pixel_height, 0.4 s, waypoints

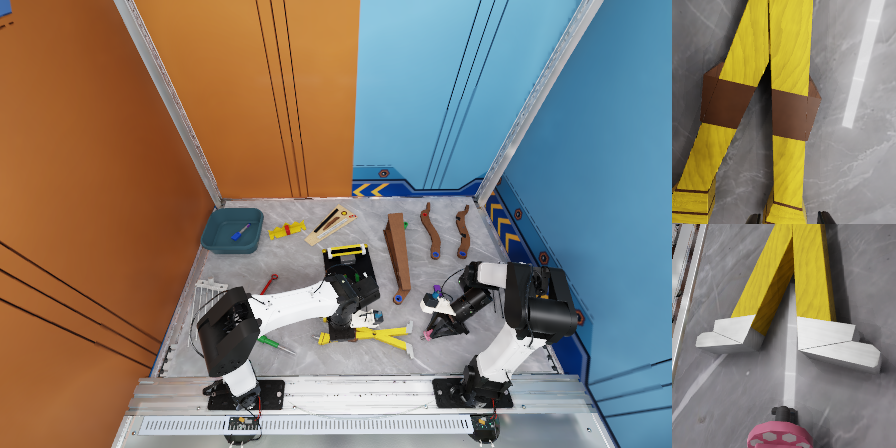R 277 846 285, -67 66 -34, -5 42 91, 24. L 1 811 277, -1 100 0, 10 0 -100, 26. Camera 876, -1 76 64, 100 1 0

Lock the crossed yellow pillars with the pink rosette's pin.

R434331053497498500476 L339325069501490498499
